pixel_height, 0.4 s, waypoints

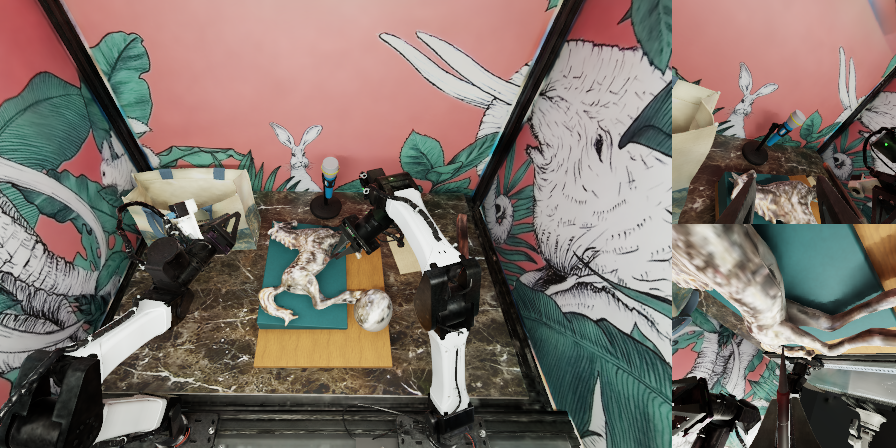R 10 683 472, -66 73 -19, 61 38 -69, 8. L -248 613 526, 46 -6 89, 72 -56 -41, 43. Camera 900, 0 77 64, 100 -1 0

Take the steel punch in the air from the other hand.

R311255250466518524492 L248237287540527522501
